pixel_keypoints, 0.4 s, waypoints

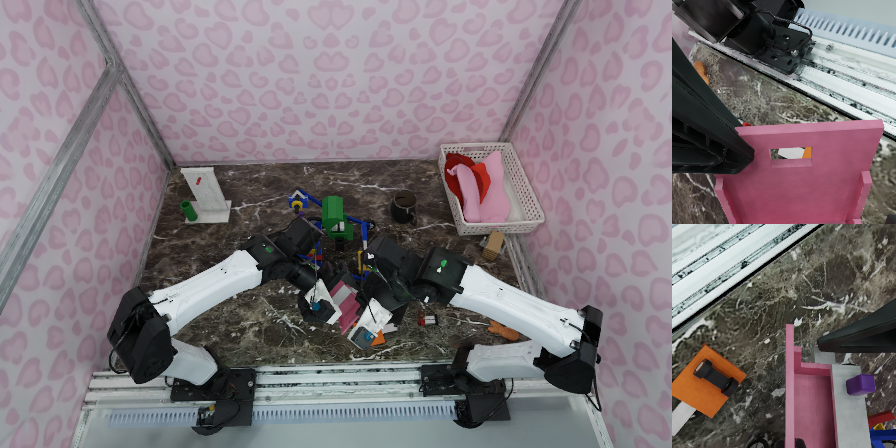R 55 189 792, -49 50 71, -75 -65 -7, 4. L 17 180 824, 75 58 32, -65 75 13, 95. Camera 986, 0 -55 -83

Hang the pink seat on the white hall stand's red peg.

R559600500528635500522626500 L466580507489651507524593509
